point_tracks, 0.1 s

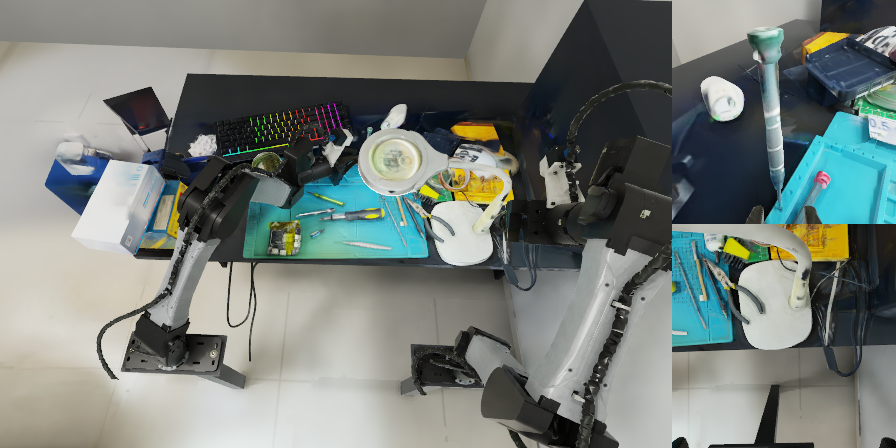R 329 0 627, 2 1 100, 100 6 -2, 93. L 52 -182 999, 85 -35 39, 50 78 -38, 21. Camera 849, 1 -47 -88
0: (577.5, 223.6, 0.507)
1: (498.7, 222.1, 0.628)
2: (567.0, 226.1, 0.626)
10: (316.2, 168.9, 0.952)
11: (359.4, 161.2, 0.992)
12: (351.4, 150.2, 1.007)

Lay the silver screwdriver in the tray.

10: (315.0, 164.2, 0.943)
11: (360.0, 155.0, 0.972)
12: (352.1, 143.9, 0.988)
